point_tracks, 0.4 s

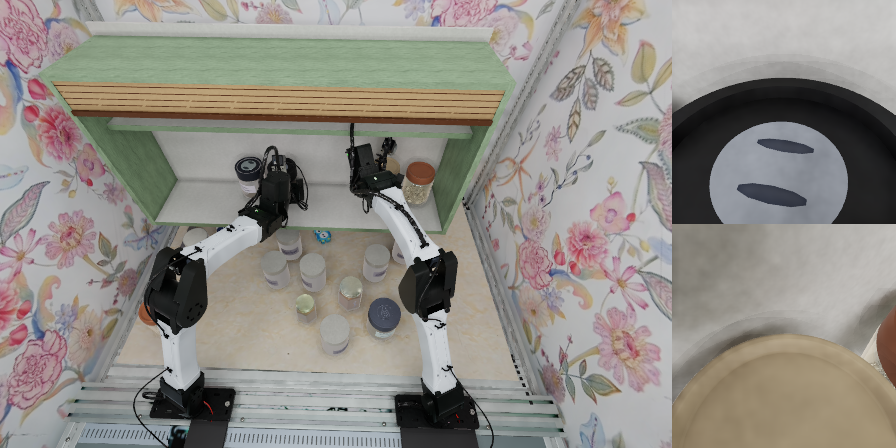R 146 -147 899, 42 -29 86, 87 40 -29, 86. L -161 -135 926, -4 -57 82, 100 -2 3, 81. Camera 891, 0 -63 -78
0: (371.8, 182.1, 0.796)
1: (368.6, 169.2, 0.915)
2: (401.0, 181.5, 0.884)
10: (279.6, 200.1, 0.828)
11: (300.5, 180.1, 0.928)
12: (267.9, 180.7, 0.925)

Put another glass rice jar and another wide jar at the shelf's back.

0: (371.3, 185.3, 0.807)
1: (374.5, 176.0, 0.921)
2: (394.4, 183.0, 0.900)
10: (280.0, 200.3, 0.830)
11: (294.3, 180.4, 0.929)
12: (275.2, 180.6, 0.928)
